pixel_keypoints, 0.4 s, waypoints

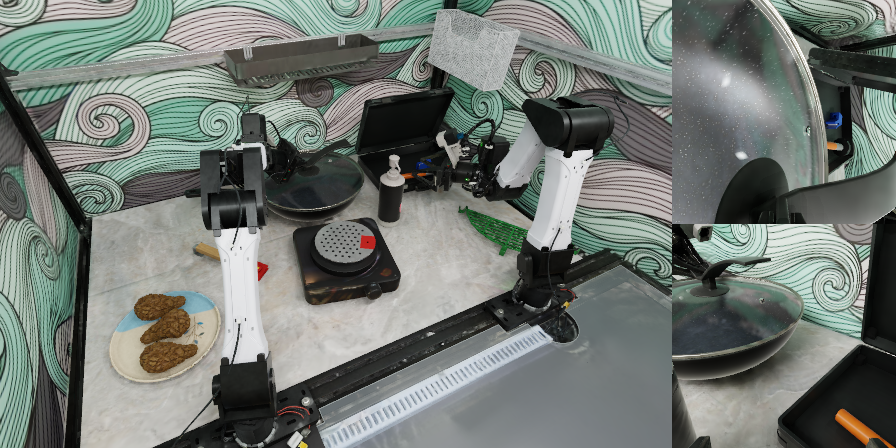R 230 -154 1015, -88 -20 43, 46 -60 66, 70. L -95 -165 1021, 54 -8 84, 52 -76 -40, 7. Camera 665, -1 -77 -64

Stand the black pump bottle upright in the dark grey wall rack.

R637448492587462470590430482 L435409502467408503464417500
